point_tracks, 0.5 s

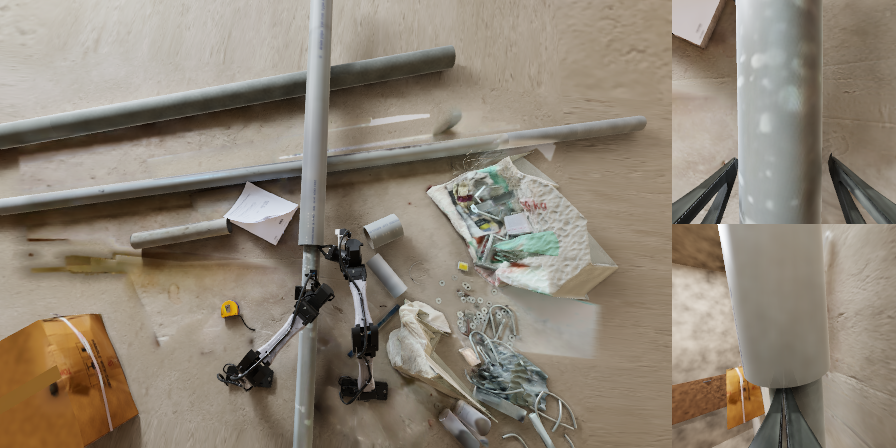R -67 105 1341, -82 -30 48, 42 25 87, 0. L -108 276 1334, -9 -24 97, 99 6 10, 91. Camera 1459, 0 -23 -97
0: (343.7, 257.5, 1.283)
1: (319.7, 247.5, 1.332)
2: (321.8, 248.3, 1.349)
10: (311.4, 300.8, 1.218)
11: (323.8, 287.9, 1.340)
12: (298.4, 286.9, 1.329)

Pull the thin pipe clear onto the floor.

10: (310.3, 301.2, 1.218)
11: (316.6, 288.0, 1.337)
12: (303.6, 287.6, 1.331)
